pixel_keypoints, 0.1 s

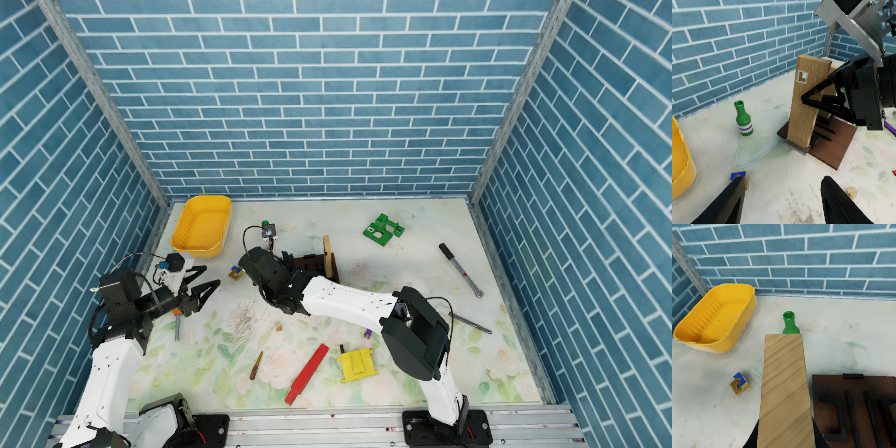R -173 81 864, -29 -34 90, 96 -13 25, 16. L -305 127 794, 65 -37 67, 74 52 -43, 55. Camera 914, 0 -64 -77

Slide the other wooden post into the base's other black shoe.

R439579537436549541443547533 L324617498384594492365563498
